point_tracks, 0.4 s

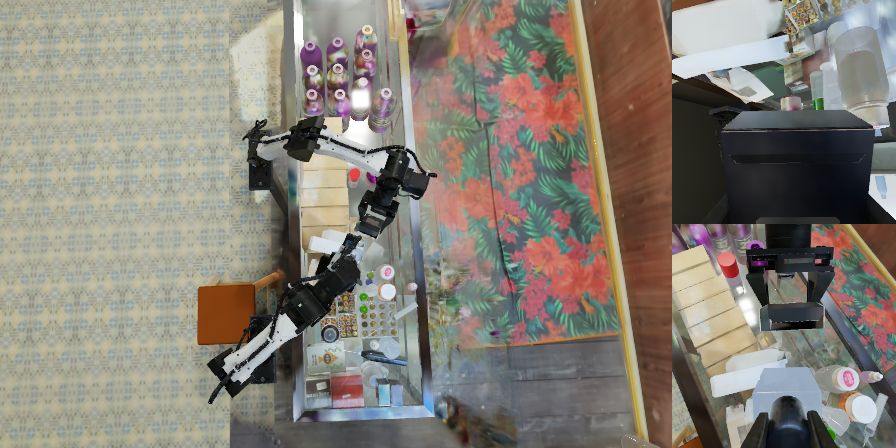R 32 85 1146, 35 -43 83, 89 43 -16, 23. L 104 4 1300, -27 81 52, 92 39 -12, 59. Camera 1454, 0 -16 -99
0: (331.8, 281.7, 1.046)
1: (341.1, 253.1, 1.150)
2: (355.9, 260.4, 1.143)
10: (385.0, 190.9, 1.237)
11: (384.0, 230.7, 1.295)
12: (359.0, 220.2, 1.304)

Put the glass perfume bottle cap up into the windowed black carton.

0: (337.4, 284.4, 1.045)
1: (351.0, 255.0, 1.141)
2: (357.9, 258.6, 1.139)
10: (385.7, 192.8, 1.246)
11: (382.8, 231.7, 1.306)
12: (358.7, 221.4, 1.311)
